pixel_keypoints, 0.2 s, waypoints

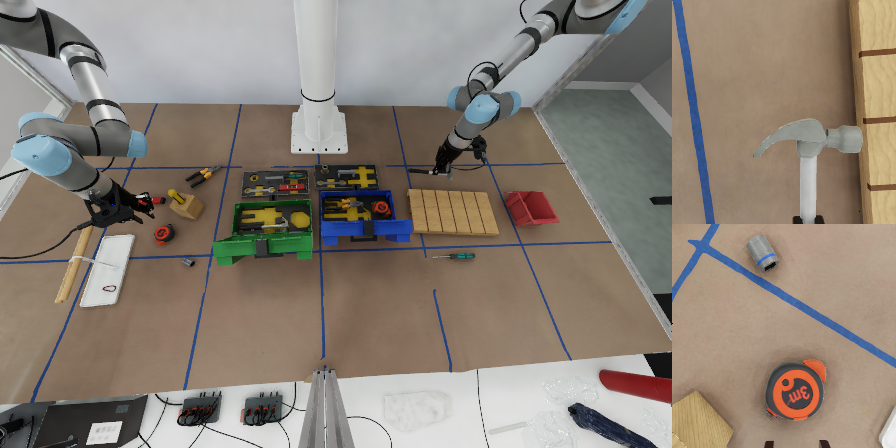R -636 -21 745, -6 42 91, -83 49 -27, 34. L 414 -217 926, -5 41 91, -9 90 -42, 10. Camera 807, 5 -42 -91

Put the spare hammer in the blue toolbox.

R281463500317486498304496502 L592403460579436468579431462
